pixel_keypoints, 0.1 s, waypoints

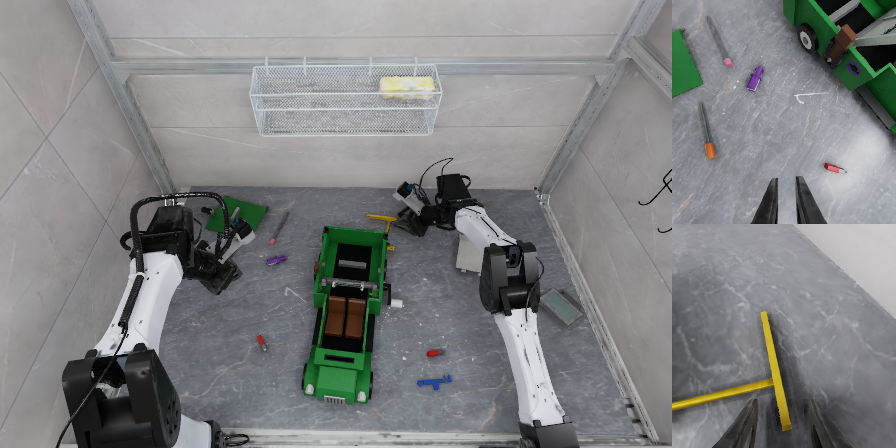R 183 -14 1143, -70 9 71, 48 -68 56, 38. L -218 105 843, 36 24 90, 73 54 -43, 15. Camera 899, 0 -63 -78

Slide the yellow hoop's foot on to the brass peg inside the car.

R597487500558504499566481503 L361560501404581498394564502
